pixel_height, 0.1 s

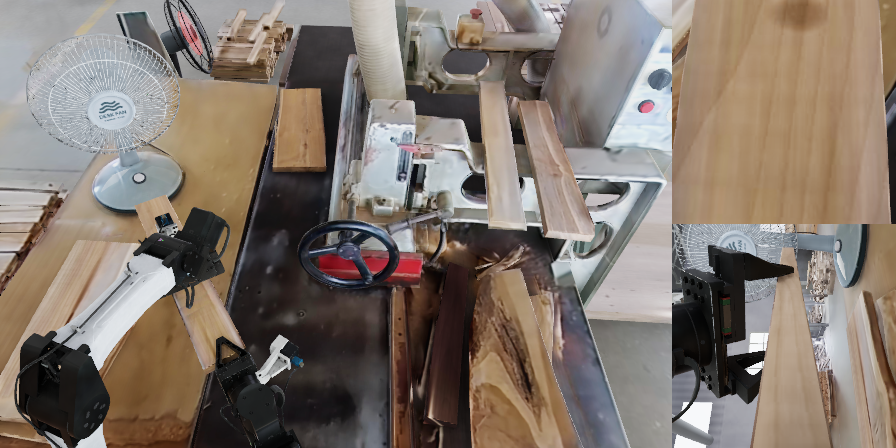R -210 813 453, -52 -1 86, 0 100 1, 22. L -320 803 619, -36 77 52, 85 4 53, 95. Camera 1019, 0 73 69, 100 0 0

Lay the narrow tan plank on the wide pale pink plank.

R222342224506499504478 L182273209501502498501
